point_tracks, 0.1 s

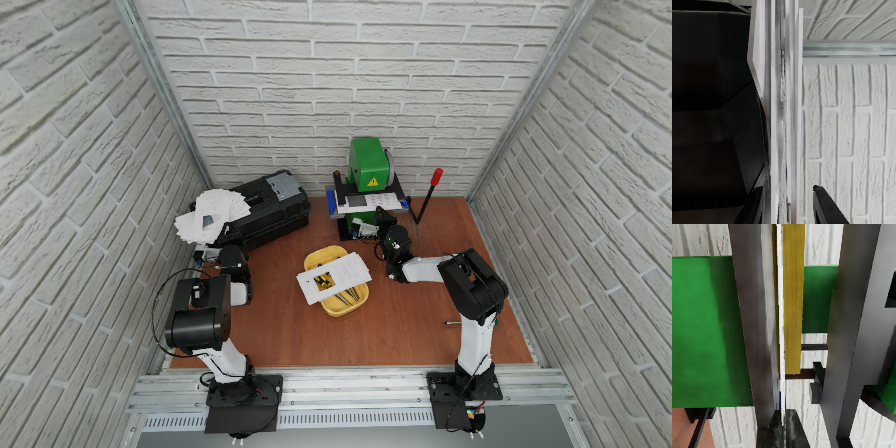R 149 -50 943, -13 -79 60, 4 -61 -79, 2. L -348 15 881, -40 -73 56, 3 -62 -79, 30. Camera 900, 3 -62 -79
0: (387.4, 237.9, 0.871)
1: (378.5, 211.6, 0.952)
2: (379.5, 207.4, 0.935)
10: (235.7, 258.2, 0.813)
11: (226.4, 223.8, 0.861)
12: (230.8, 233.2, 0.900)

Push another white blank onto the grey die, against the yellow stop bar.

0: (386.1, 236.7, 0.879)
1: (377.1, 210.9, 0.960)
2: (377.9, 207.1, 0.944)
10: (235.9, 257.6, 0.814)
11: (226.8, 223.1, 0.861)
12: (231.1, 232.3, 0.900)
